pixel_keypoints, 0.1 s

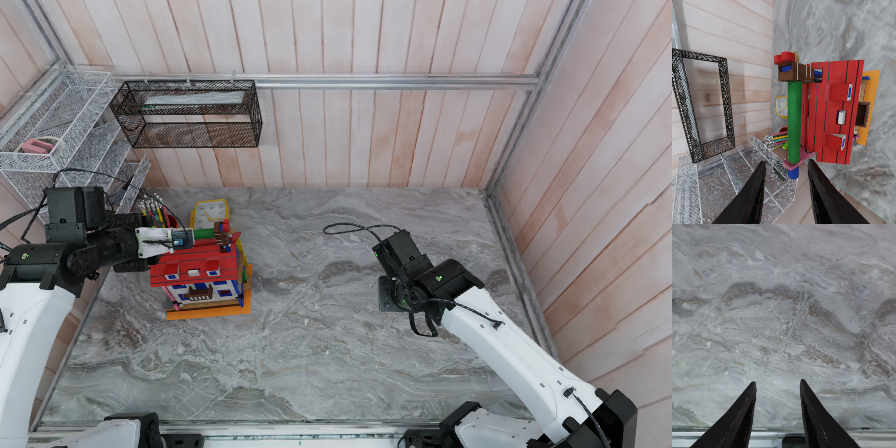R 128 143 764, -1 19 98, 100 -2 2, 42. L -346 23 721, 16 -12 98, 7 99 11, 43. Camera 877, 0 -64 -77

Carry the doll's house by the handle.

R574603500547604500577603500 L276539496326549495322496496
